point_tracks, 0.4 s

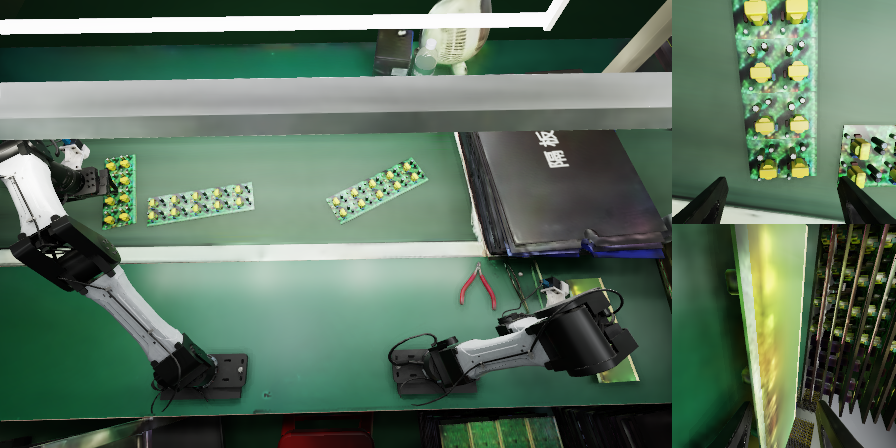R 600 245 793, 93 10 35, 36 -39 -84, 48. L -620 -82 867, -3 17 98, 98 -18 7, 81. Camera 859, 0 -40 -92
0: (552.9, 327.5, 0.750)
1: (574.3, 328.9, 0.821)
2: (602.9, 325.1, 0.764)
10: (62.4, 178.4, 0.749)
11: (118.0, 189.2, 0.870)
12: (78.1, 196.0, 0.864)

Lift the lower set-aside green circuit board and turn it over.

0: (554.0, 327.4, 0.748)
1: (578.8, 328.3, 0.812)
2: (601.2, 325.3, 0.767)
10: (61.5, 177.7, 0.746)
11: (117.5, 188.3, 0.868)
12: (77.0, 195.2, 0.861)
